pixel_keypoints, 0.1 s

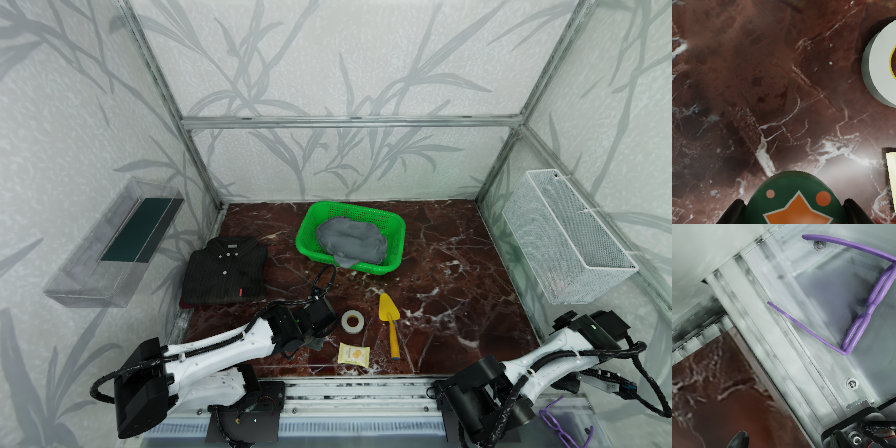R 533 369 668, 33 71 63, -55 68 -48, 38. L -68 305 792, 13 31 94, 95 22 -21, 47. Camera 885, -1 -64 -77

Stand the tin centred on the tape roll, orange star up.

R736714487725734481717760490 L482663496500659501481651497
